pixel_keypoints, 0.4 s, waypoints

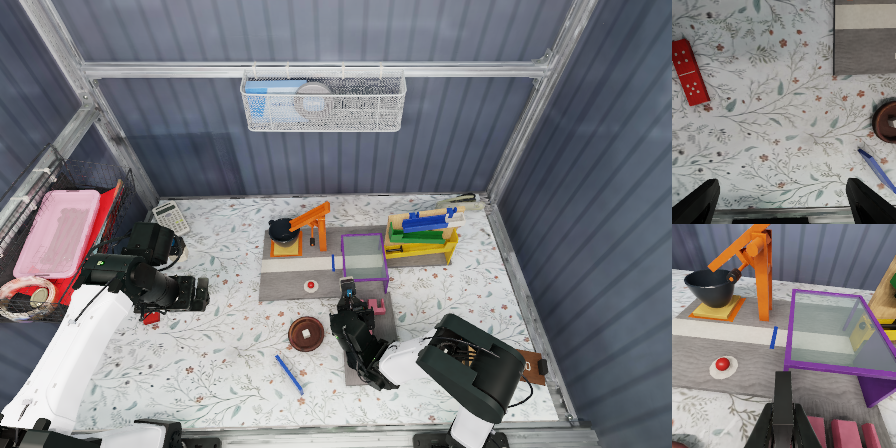R 28 183 917, -12 -52 85, 99 -15 4, 10. L -324 163 783, 2 37 93, 100 -2 -1, 88. Camera 925, -1 -63 -78

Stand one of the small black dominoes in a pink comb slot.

R519664508508607502517605501 L320600494372616496318617493
